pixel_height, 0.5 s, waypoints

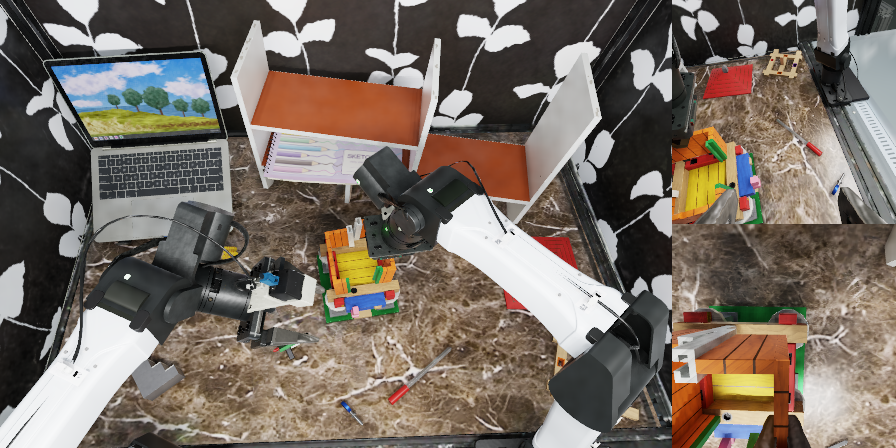R 93 647 323, -8 96 26, 99 4 16, 7. L -29 547 168, 89 45 -8, -12 6 -99, 65. Camera 818, 0 87 49, 100 -1 0

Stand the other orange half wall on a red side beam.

R388246161499500496493 L312313271500499500501
